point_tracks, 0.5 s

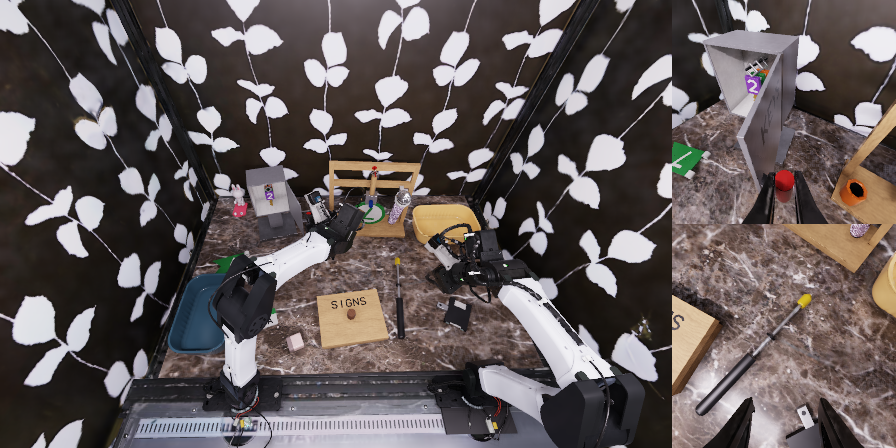R 286 145 800, -34 17 92, 81 -44 39, 46. L -82 -25 868, -55 -40 73, 82 -44 37, 15. Camera 873, 1 -64 -77
0: (467.7, 273.8, 0.690)
1: (427.3, 280.1, 0.787)
2: (442.8, 268.4, 0.813)
10: (330.3, 232.4, 0.781)
11: (314.4, 213.7, 0.875)
12: (305.0, 218.5, 0.862)

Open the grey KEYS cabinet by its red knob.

0: (467.7, 273.8, 0.690)
1: (427.1, 280.2, 0.787)
2: (442.9, 268.3, 0.813)
10: (329.9, 233.1, 0.783)
11: (315.8, 213.6, 0.879)
12: (303.0, 220.0, 0.862)
